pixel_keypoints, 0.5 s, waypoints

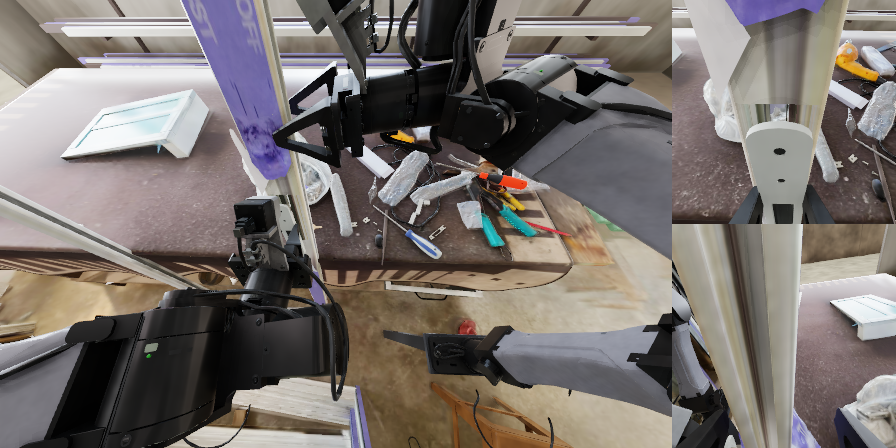R -57 -131 236, -98 5 17, 5 -82 57, 74. L -84 12 321, 2 -67 74, 100 0 -3, 27. Camera 552, -1 -46 -89

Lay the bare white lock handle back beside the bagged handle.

R623337447515392443513338443 L418642411461525415449522423
